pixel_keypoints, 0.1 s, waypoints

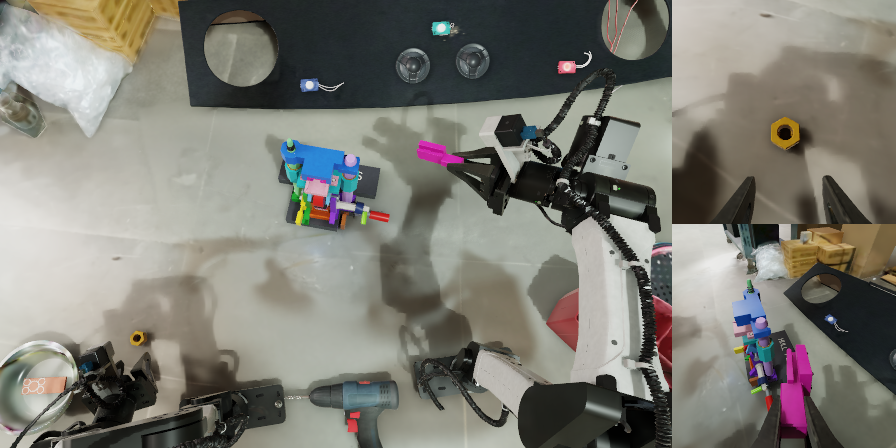R 189 -95 592, -81 -32 48, 49 -82 28, 16. L -395 270 737, -19 -47 86, 96 -27 6, 48. Camera 829, 0 -31 -95

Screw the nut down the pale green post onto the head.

R702440500618417503623402496 L278791500312698496280711496
